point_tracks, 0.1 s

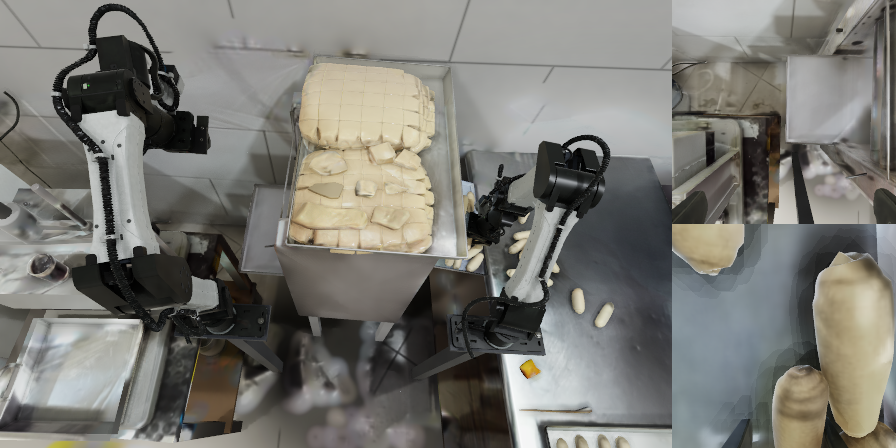R 398 43 1123, -25 39 88, 92 37 10, 36. L -298 -159 714, 0 1 100, 100 4 0, 94. Camera 1047, 0 -46 -89
0: (491.7, 222.6, 1.017)
1: (458.7, 234.8, 1.120)
2: (475.2, 241.7, 1.126)
10: (150.7, 123.9, 0.594)
11: (211.4, 142.7, 0.714)
12: (152.5, 140.3, 0.714)

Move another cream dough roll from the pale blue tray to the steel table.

0: (491.0, 224.7, 1.021)
1: (460.5, 238.3, 1.124)
2: (472.1, 243.1, 1.128)
10: (150.7, 124.0, 0.594)
11: (211.4, 142.6, 0.713)
12: (152.5, 140.3, 0.714)
